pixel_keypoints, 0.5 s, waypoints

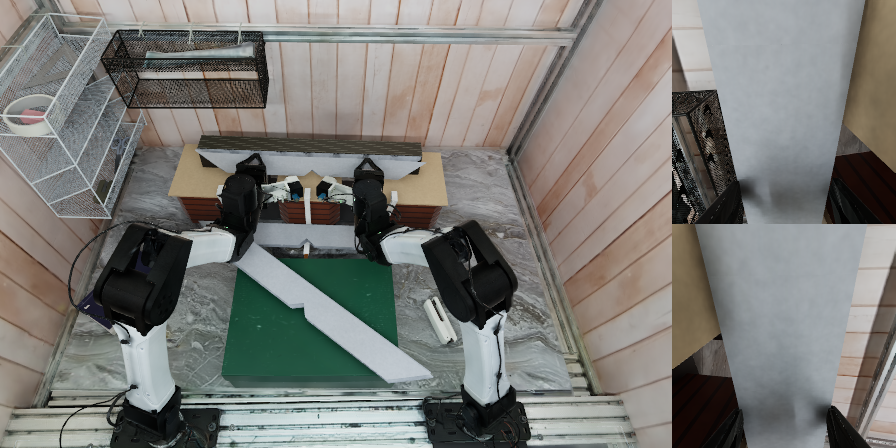R 74 -125 980, 4 -73 68, 4 -68 -73, 59. L -188 -134 978, 3 -72 69, -4 69 73, 59. Camera 898, 1 -56 -83

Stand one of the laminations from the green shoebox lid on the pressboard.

R530473504528436499530404506 L413467508423433503420399511
